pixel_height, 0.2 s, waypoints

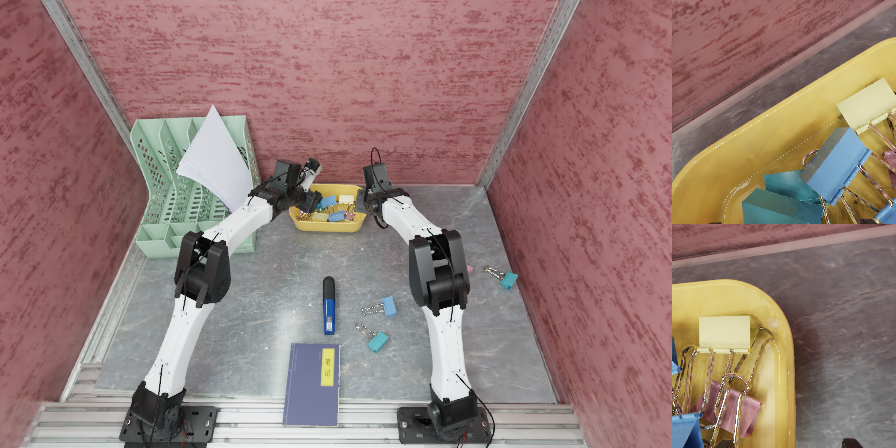R 100 790 694, -10 76 64, 98 17 -5, 49. L -75 788 731, 40 63 67, 82 8 -56, 61. Camera 886, 0 79 61, 100 0 0

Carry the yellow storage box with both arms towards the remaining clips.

R368204096500500499499 L301191128497478491499
